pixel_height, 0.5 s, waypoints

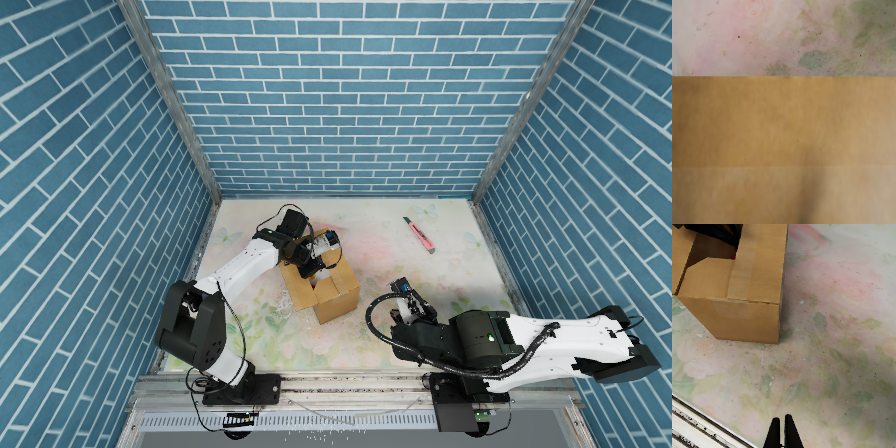R 142 632 248, -34 68 65, 88 -2 48, 0. L -38 728 438, 53 82 21, 41 -4 -91, 0. Camera 880, 1 77 64, 100 -1 0

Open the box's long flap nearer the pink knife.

R394315248500500500500 L328253197504499499500
